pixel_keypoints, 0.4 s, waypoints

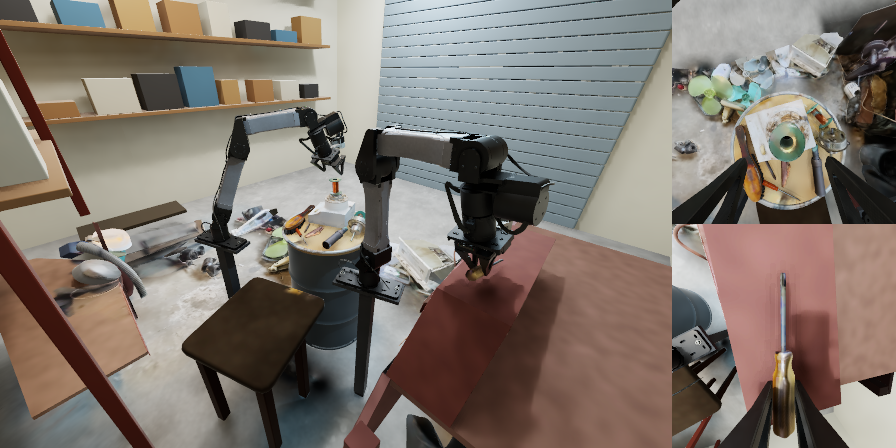R 304 91 578, 28 82 49, 62 24 -75, 23. L -14 -219 1116, 32 59 75, 79 27 -55, 86. Camera 592, 0 -87 -49

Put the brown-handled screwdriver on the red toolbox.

R645502495641567486651572516 L486385498506422502488417495
